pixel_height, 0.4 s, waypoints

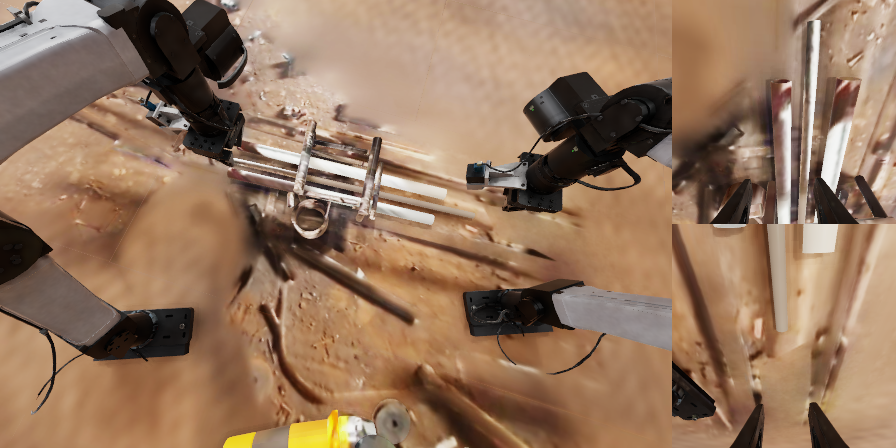R 374 436 162, 15 99 -5, 26 1 96, 34. L -199 430 256, -1 100 -2, 24 2 97, 46. Camera 554, 3 97 24, 100 -3 0

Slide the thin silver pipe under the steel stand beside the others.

R513200122500499498501 L232152124500500500500
